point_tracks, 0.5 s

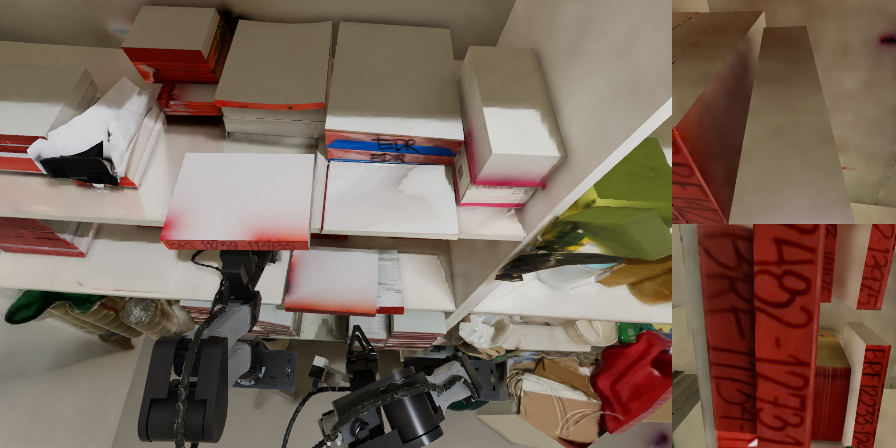R 48 255 812, -10 -81 58, -2 -58 -81, 58. L -145 -10 848, 28 -75 60, 5 -62 -79, 33. Camera 887, 1 -48 -87
0: (364.6, 391.7, 0.742)
1: (356.2, 340.5, 0.844)
2: (357.3, 329.2, 0.780)
10: (254.3, 260.4, 0.775)
11: (274.6, 212.8, 0.827)
12: (276.4, 226.7, 0.868)

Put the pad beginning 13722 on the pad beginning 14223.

10: (256.1, 265.6, 0.792)
11: (277.3, 226.0, 0.866)
12: (277.7, 231.5, 0.880)
